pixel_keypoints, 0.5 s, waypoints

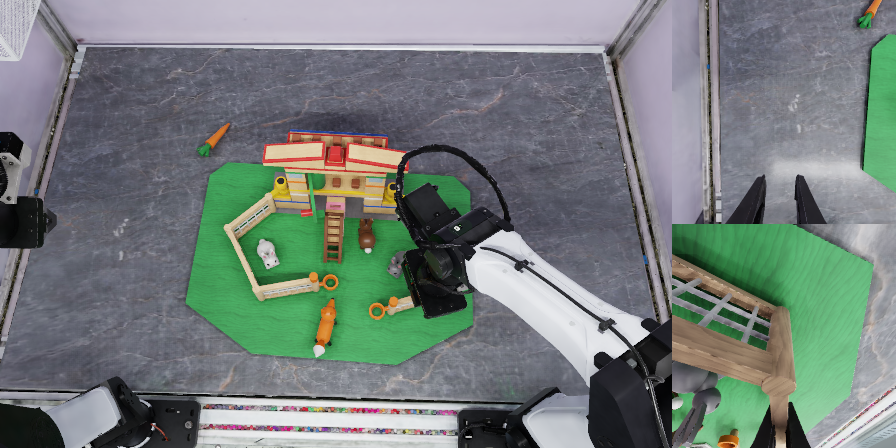R 133 117 816, -13 42 90, 27 89 -38, 8. L -423 -5 730, 4 -4 100, 100 1 -4, 22. Camera 863, -2 -38 -93

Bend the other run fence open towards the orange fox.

R606574497579599497583616501 L149499500223495500192495500
